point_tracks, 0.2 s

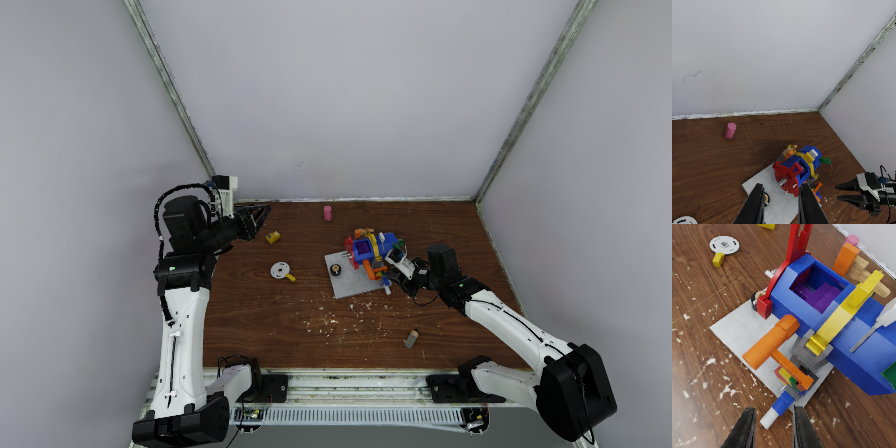R 177 155 840, -61 1 79, 56 -71 43, 26. L -179 -36 656, 58 -46 67, 78 8 -62, 25. Camera 910, -2 -64 -77
0: (426.3, 279.7, 0.744)
1: (389.2, 279.6, 0.830)
2: (396.1, 267.9, 0.850)
10: (219.9, 233.2, 0.575)
11: (268.4, 209.7, 0.642)
12: (257.2, 208.8, 0.670)

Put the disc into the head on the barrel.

0: (426.3, 279.7, 0.745)
1: (389.3, 279.6, 0.830)
2: (396.1, 268.0, 0.850)
10: (222.2, 234.5, 0.571)
11: (269.0, 212.1, 0.647)
12: (259.0, 216.3, 0.675)
